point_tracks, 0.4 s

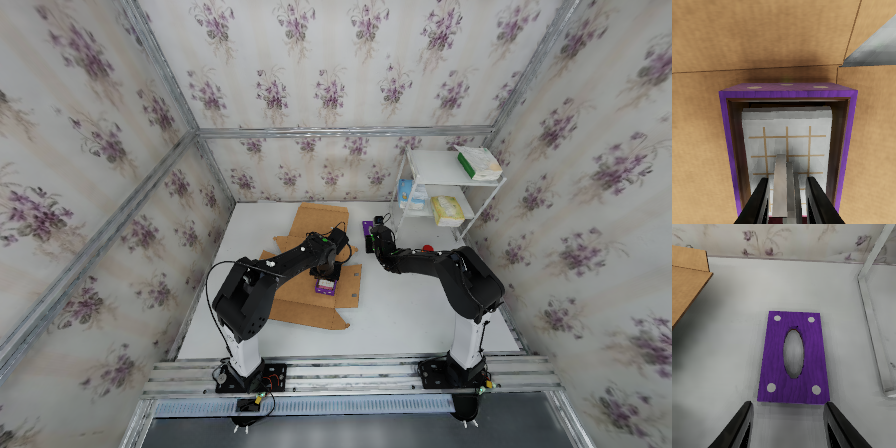R 163 57 905, -5 -29 96, 100 -5 4, 51. L -33 198 796, 3 54 84, 98 16 -14, 26. Camera 788, 1 -64 -77
0: (381.1, 248.5, 0.790)
1: (365.8, 237.8, 0.903)
2: (382.3, 236.9, 0.906)
10: (324.9, 264.6, 0.695)
11: (333.3, 277.8, 0.792)
12: (321.4, 275.4, 0.799)

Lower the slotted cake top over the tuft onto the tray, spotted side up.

0: (381.8, 246.8, 0.790)
1: (366.6, 235.5, 0.903)
2: (383.3, 235.1, 0.905)
10: (324.0, 258.3, 0.656)
11: (332.8, 272.9, 0.755)
12: (320.2, 270.4, 0.761)
